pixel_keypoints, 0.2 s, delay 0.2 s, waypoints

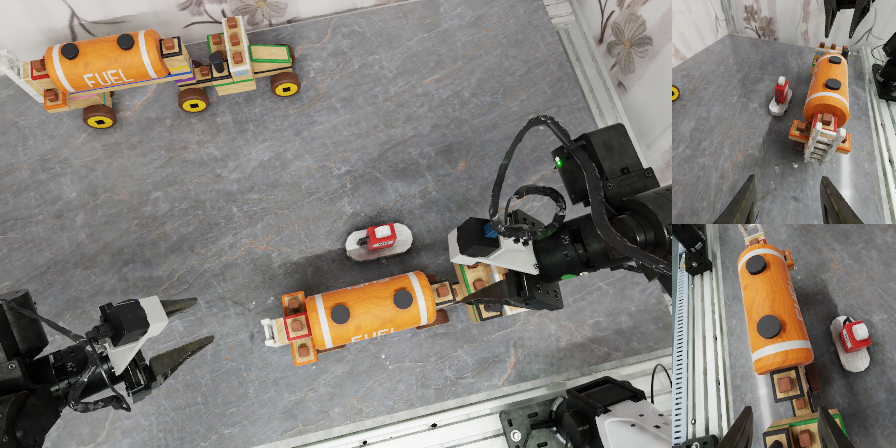R 163 66 574, -66 34 67, -1 -90 44, 46. L -167 117 560, 82 -30 50, 47 83 -28, 46. Camera 759, 0 -27 -96

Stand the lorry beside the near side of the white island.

R749534479649615489658545510 L214740443338682493302621503
